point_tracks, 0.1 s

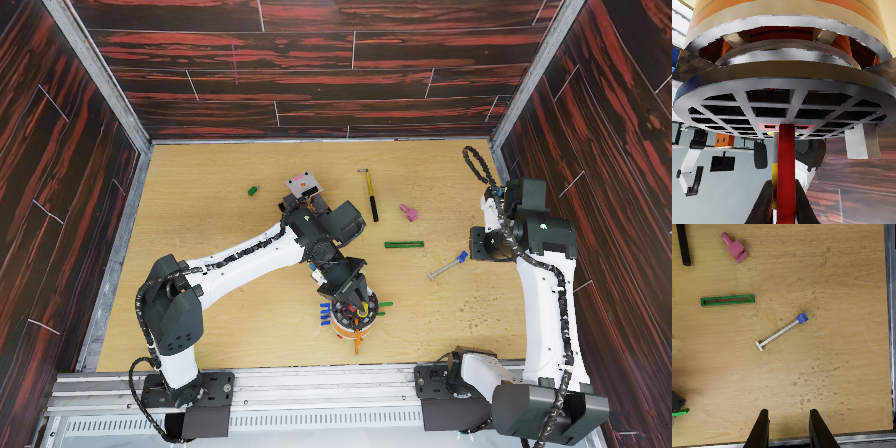R 309 50 794, 0 14 99, 100 5 0, 26. L 56 168 777, 54 75 39, 62 -67 41, 14. Camera 936, 1 -50 -86
0: (506.4, 242.4, 0.675)
1: (469.9, 247.0, 0.794)
2: (491.3, 248.0, 0.794)
10: (331.5, 263.9, 0.730)
11: (367.7, 298.2, 0.784)
12: (358.0, 310.5, 0.770)

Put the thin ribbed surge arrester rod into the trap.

0: (506.3, 242.4, 0.675)
1: (469.8, 247.0, 0.794)
2: (491.3, 248.1, 0.794)
10: (332.0, 265.8, 0.734)
11: (365.6, 302.6, 0.785)
12: (359.9, 309.8, 0.777)
